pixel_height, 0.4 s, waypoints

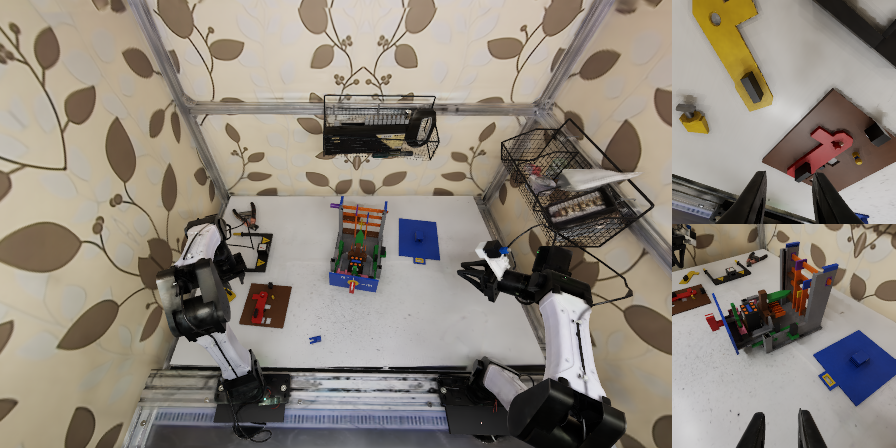R 335 648 369, -70 43 57, 64 0 77, 20. L -323 794 405, 4 99 -12, 86 3 51, 33. Camera 889, -1 78 63, 100 1 0

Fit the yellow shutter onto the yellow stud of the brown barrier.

R465270241500500500501 L221280101512460506499
